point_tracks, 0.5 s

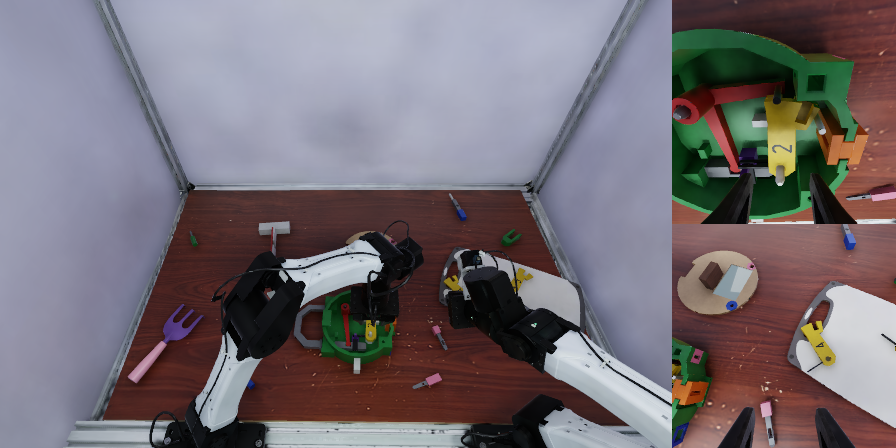R 266 160 807, -8 -7 99, 99 -9 7, 40. L 83 221 858, 1 68 73, 100 4 -5, 43. Camera 862, -2 -66 -75
0: (485.8, 315.6, 0.687)
1: (445.8, 299.6, 0.805)
2: (472.7, 296.6, 0.809)
10: (375.6, 291.6, 0.770)
11: (386.0, 321.1, 0.856)
12: (358.4, 319.7, 0.859)

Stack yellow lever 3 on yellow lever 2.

0: (503.1, 297.6, 0.709)
1: (471.0, 287.1, 0.831)
2: (498.3, 290.5, 0.825)
10: (374.1, 289.5, 0.760)
11: (385.6, 319.1, 0.846)
12: (357.6, 317.8, 0.850)
